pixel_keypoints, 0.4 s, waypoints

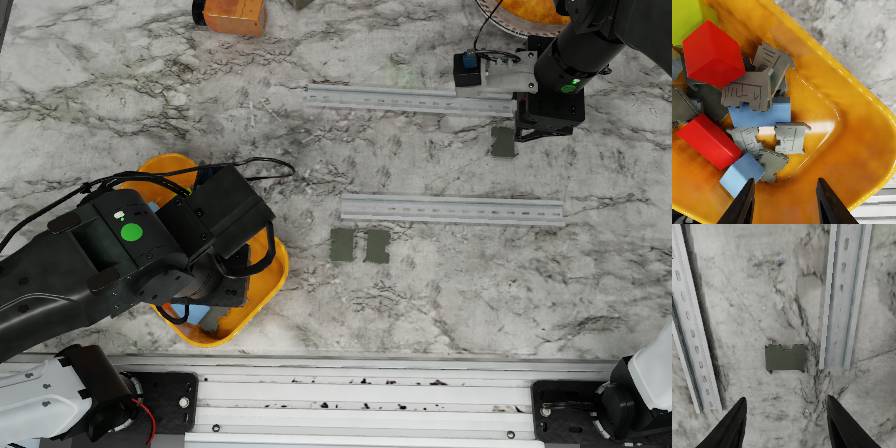R 234 -138 696, -12 29 95, 10 -95 30, 55. L -138 63 651, 5 16 99, 100 6 -6, 43. Camera 712, -5 -30 -95

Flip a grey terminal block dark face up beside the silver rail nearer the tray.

R734258500684376500684301499 L375554601427586579376579580
